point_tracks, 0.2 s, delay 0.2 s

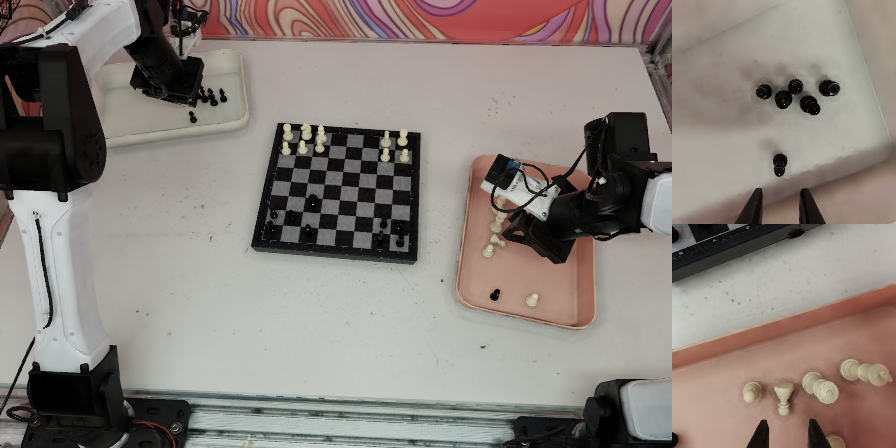R 254 7 759, -40 16 90, 52 -77 37, 21. L -255 -211 901, 7 26 96, 98 19 -12, 19. Camera 708, -1 -53 -85
0: (583.0, 213.9, 0.651)
1: (508.1, 239.9, 0.751)
2: (519.7, 217.5, 0.766)
10: (158.4, 60.2, 0.786)
11: (196.7, 101.4, 0.899)
12: (175.0, 97.7, 0.903)

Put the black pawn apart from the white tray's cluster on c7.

0: (580.0, 213.9, 0.653)
1: (505.9, 240.4, 0.753)
2: (517.6, 217.7, 0.769)
10: (159.4, 61.9, 0.791)
11: (197.5, 102.3, 0.905)
12: (176.4, 98.8, 0.909)
